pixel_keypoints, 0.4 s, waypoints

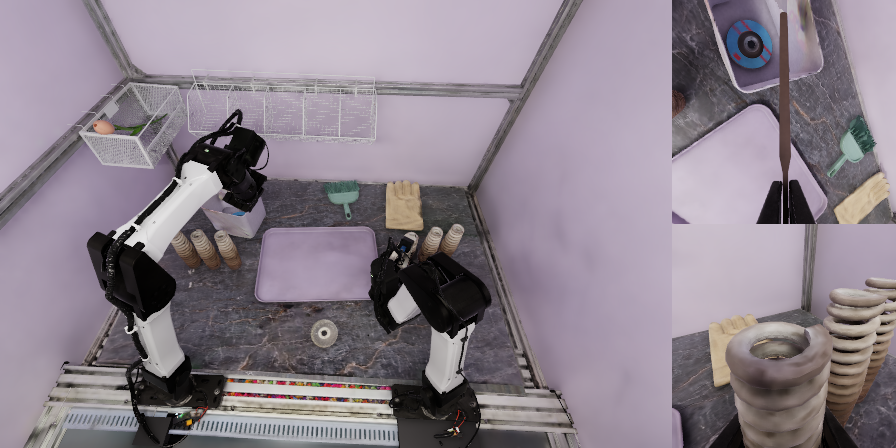R 211 75 865, 54 -59 61, 84 44 -32, 46. L -226 -71 799, -5 19 98, 46 -87 19, 5. Camera 824, 1 -62 -79

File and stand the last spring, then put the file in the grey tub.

R554581502568537495574542511 L406441501420459499416466501
